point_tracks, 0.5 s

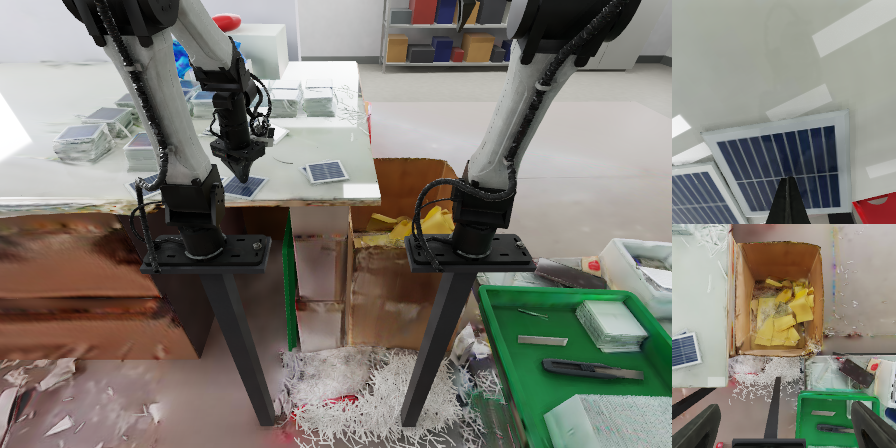R 273 -363 591, 1 37 93, 100 -2 0, 92. L -214 -107 757, -4 73 68, 88 34 -32, 0. Camera 1205, 0 -77 -64
0: (521.2, -53.2, 0.480)
1: (455.8, 24.4, 0.591)
2: (517.7, 23.0, 0.591)
10: (234.7, 129.8, 0.675)
11: (247.1, 179.1, 0.754)
12: (240.2, 176.5, 0.760)

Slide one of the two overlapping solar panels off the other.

0: (521.3, -53.3, 0.480)
1: (455.5, 24.3, 0.591)
2: (517.8, 23.0, 0.591)
10: (265.4, 108.0, 0.687)
11: (275.9, 158.8, 0.765)
12: (267.7, 158.0, 0.767)
